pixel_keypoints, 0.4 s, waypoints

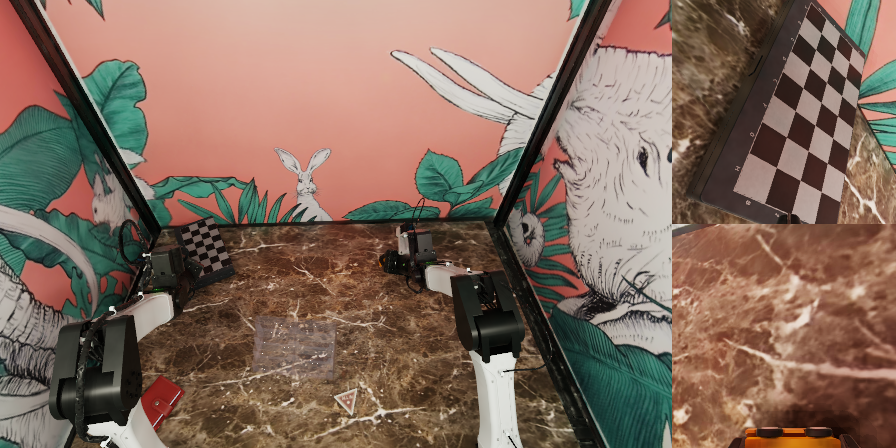R 159 110 1084, -38 -3 92, 91 17 38, 42. L -400 122 972, -21 -16 96, 49 -87 -4, 0. Camera 893, -2 -69 -73

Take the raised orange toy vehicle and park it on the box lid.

R580547453547538459563541457 L344588500355562500352572500
